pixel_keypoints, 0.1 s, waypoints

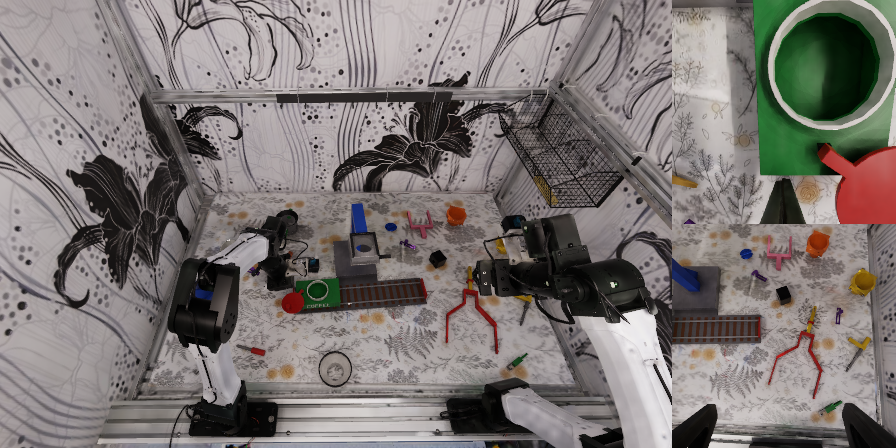R 338 104 661, -2 10 99, 100 -5 3, 91. L -133 180 943, 27 59 76, 8 78 -63, 0. Camera 897, -1 -64 -77

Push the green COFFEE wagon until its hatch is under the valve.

R699583499636577500688573499 L442562501457597501457588501
